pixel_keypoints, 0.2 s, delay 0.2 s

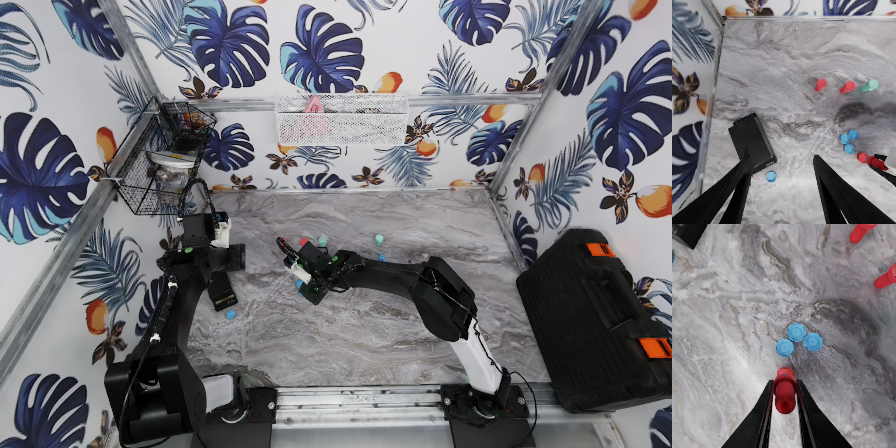R -75 196 907, -34 39 85, 55 -65 52, 24. L -286 89 831, 0 6 100, 100 -3 0, 65. Camera 881, -2 -63 -77

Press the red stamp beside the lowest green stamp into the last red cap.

R489586503473605507479594498 L378552500412548500378549500
